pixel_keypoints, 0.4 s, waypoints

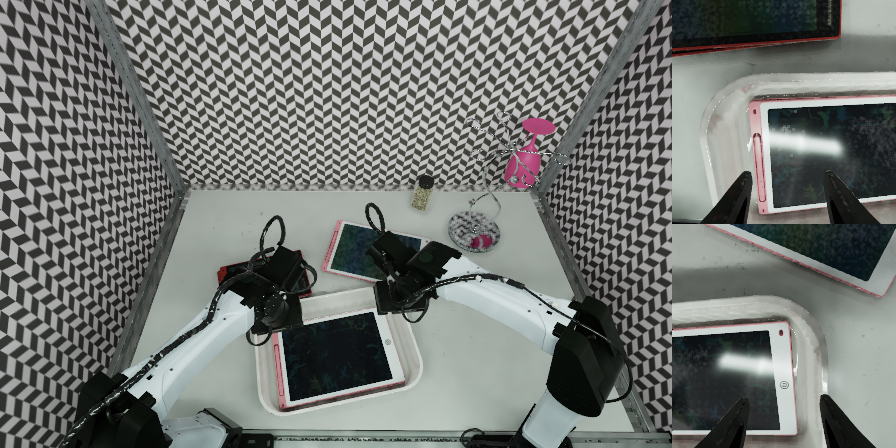R 125 181 839, -10 44 89, 99 -6 14, 50. L -114 209 812, 5 42 91, 98 -20 4, 48. Camera 882, 0 -63 -77

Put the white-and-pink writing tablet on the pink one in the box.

R585561547556584546582584541 L446568574469589562442593568
